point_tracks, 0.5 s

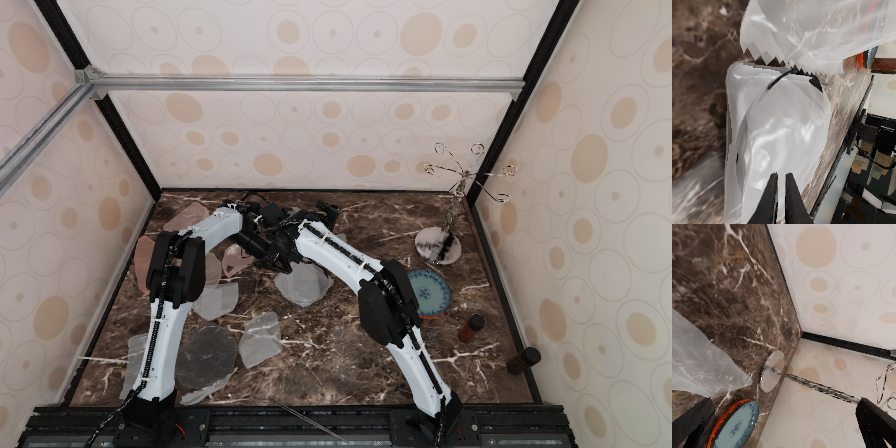R -9 4 893, 52 -25 82, 29 -85 -44, 98. L -142 134 975, 71 63 32, 58 -26 -77, 8. Camera 893, 2 -63 -78
0: (306.1, 237.9, 0.794)
1: (326.5, 243.6, 0.918)
2: (339.2, 206.1, 0.867)
10: (255.1, 244.9, 0.937)
11: (289.8, 269.1, 0.964)
12: (285.3, 270.6, 0.986)

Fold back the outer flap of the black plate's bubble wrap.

0: (307.9, 244.8, 0.828)
1: (327.2, 249.5, 0.952)
2: (339.6, 213.6, 0.900)
10: (255.3, 247.2, 0.938)
11: (289.2, 272.3, 0.965)
12: (284.4, 273.8, 0.987)
